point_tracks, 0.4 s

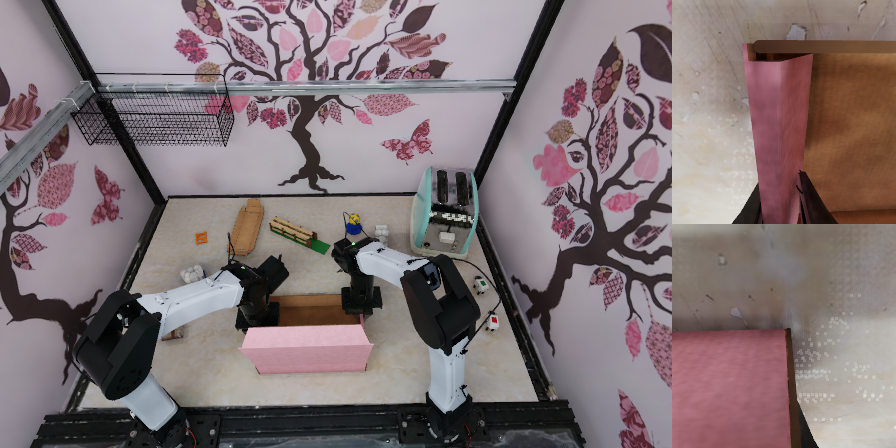R 67 254 904, 2 79 62, 100 -3 1, 9. L -186 277 869, 3 66 75, 100 -5 1, 22. Camera 879, 0 -65 -76
0: (362.0, 287.9, 0.830)
1: (355.5, 317.5, 0.904)
2: (365.9, 317.2, 0.904)
10: (255.4, 308.7, 0.778)
11: (272.9, 329.6, 0.869)
12: (257.1, 330.4, 0.869)

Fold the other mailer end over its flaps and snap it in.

0: (361.6, 288.3, 0.829)
1: (356.4, 318.0, 0.903)
2: (363.7, 317.8, 0.903)
10: (252.5, 311.3, 0.780)
11: (264.6, 332.3, 0.870)
12: (256.9, 332.5, 0.870)
